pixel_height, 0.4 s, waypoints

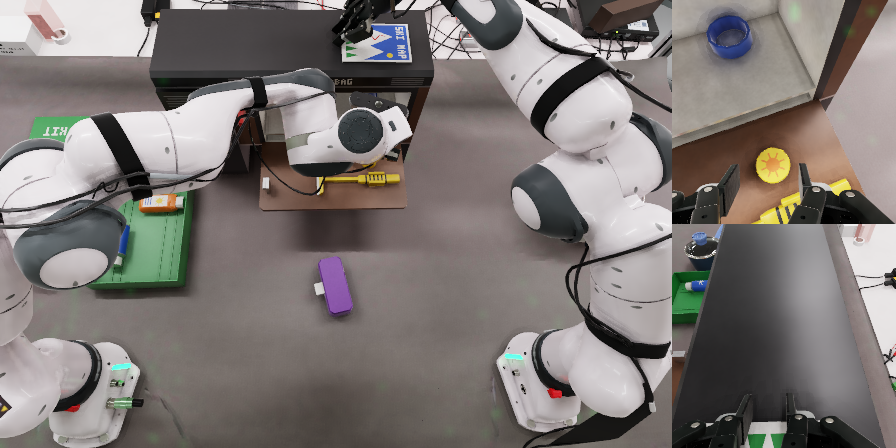R 26 639 715, -62 78 -2, -2 1 100, 32. L 108 819 539, 16 87 47, 95 -1 -31, 53. Camera 1049, 3 92 39, 100 -3 0

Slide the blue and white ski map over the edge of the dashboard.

R354040404500499500499 L370151229500500500501
